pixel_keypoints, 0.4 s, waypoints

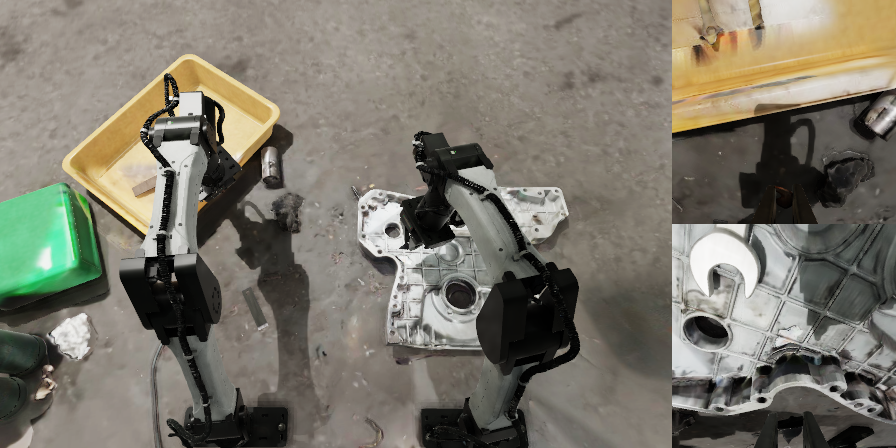R 153 38 815, -19 54 82, 39 81 -44, 16. L -245 -77 849, -7 24 97, 73 -65 22, 11. Camera 885, 0 -38 -92

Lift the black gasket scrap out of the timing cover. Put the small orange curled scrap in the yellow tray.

R598478500573522496578534504 L327395525349417522342426526
